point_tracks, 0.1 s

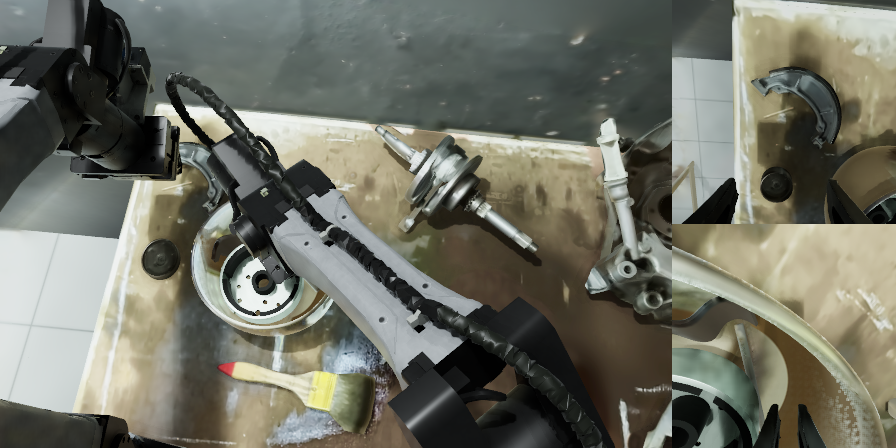R -40 25 689, 4 13 99, 81 -59 4, 15. L -227 -71 651, 4 15 99, 100 2 -4, 63. Camera 700, 0 -36 -93
0: (293.5, 233.4, 0.570)
1: (293.9, 251.5, 0.688)
2: (315.8, 235.4, 0.689)
10: (104.7, 134.5, 0.533)
11: (183.9, 166.3, 0.650)
12: (116.9, 165.0, 0.653)

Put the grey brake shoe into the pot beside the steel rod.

0: (291.2, 222.6, 0.515)
1: (290.9, 243.9, 0.633)
2: (314.4, 227.8, 0.635)
10: (123.0, 128.2, 0.548)
11: (191.2, 152.7, 0.669)
12: (125.4, 164.2, 0.665)
